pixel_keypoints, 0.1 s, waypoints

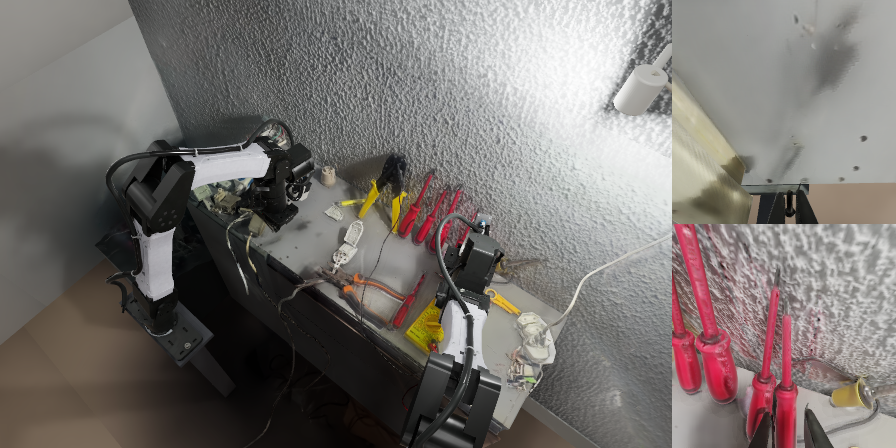R 295 56 990, 32 -36 88, 94 26 -23, 18. L -149 7 1105, -6 59 80, 76 55 -35, 5. Camera 986, 0 -54 -84

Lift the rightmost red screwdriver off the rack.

R630575501627536500641541501 L432404478441456485436451482
